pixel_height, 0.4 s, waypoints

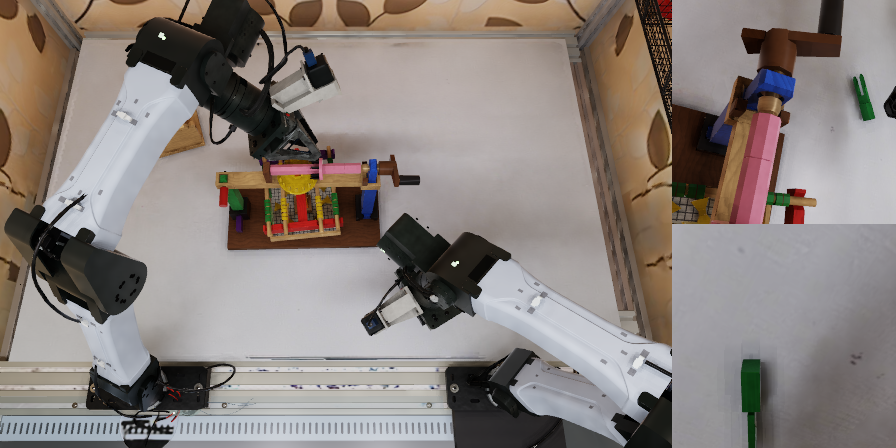R 137 765 136, -4 100 4, -50 -6 86, 33. L -38 592 323, 70 70 -13, 18 -36 -92, 27. Camera 856, 0 94 33, 100 0 0

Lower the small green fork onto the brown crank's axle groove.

R436297089502503485501 L311147264500500500501
